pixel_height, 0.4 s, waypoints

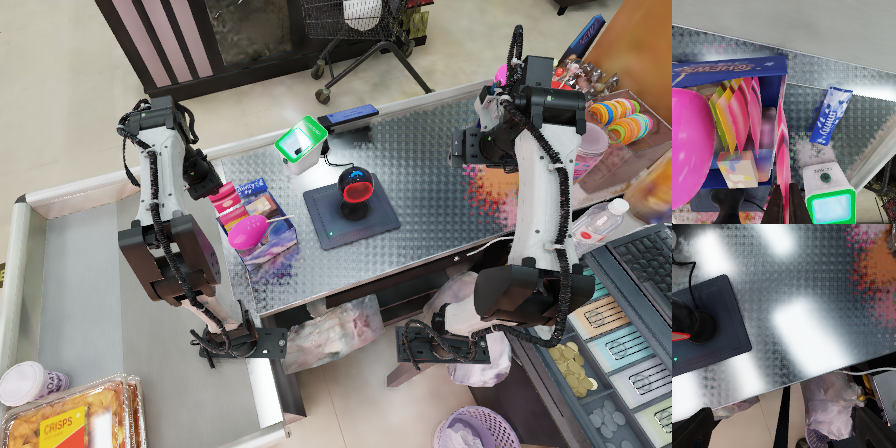R 277 544 463, -4 90 43, 100 4 0, 87. L -282 661 467, 9 98 18, -54 -10 83, 4. Camera 845, 0 87 50, 100 0 0

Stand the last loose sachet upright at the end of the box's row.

R480157306502502494501 L216194184494498496497
